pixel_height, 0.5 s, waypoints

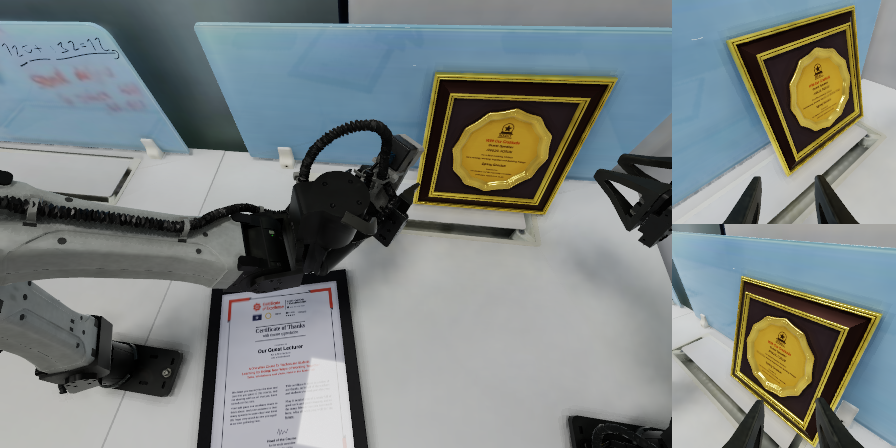R 337 346 263, -46 20 86, 87 -6 48, 38. L 69 382 288, 65 25 72, 71 13 -69, 38. Camera 568, -6 87 50, 100 7 0

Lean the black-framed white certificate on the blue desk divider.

R501198191428514509499 L286231164443488499499
